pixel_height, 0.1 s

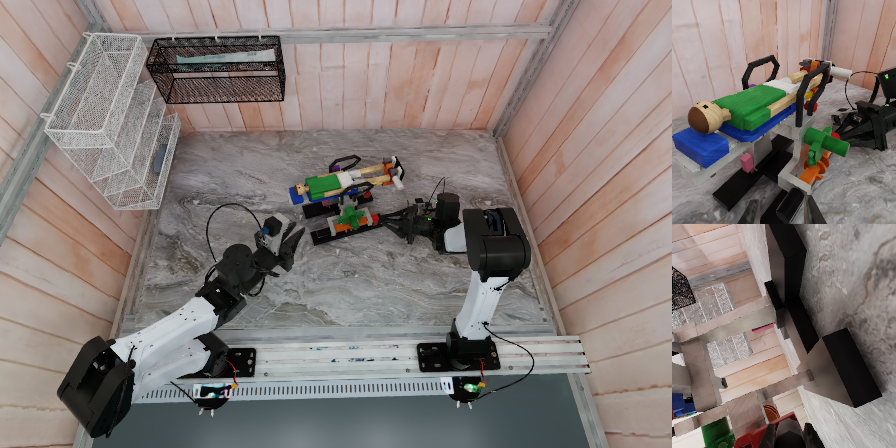R 133 910 525, -91 25 34, 12 92 -37, 16. L -101 758 412, 62 11 78, 78 0 -62, 24. Camera 966, -1 87 49, 100 1 0

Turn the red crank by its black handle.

R385221056500499500496 L297228210500501500501
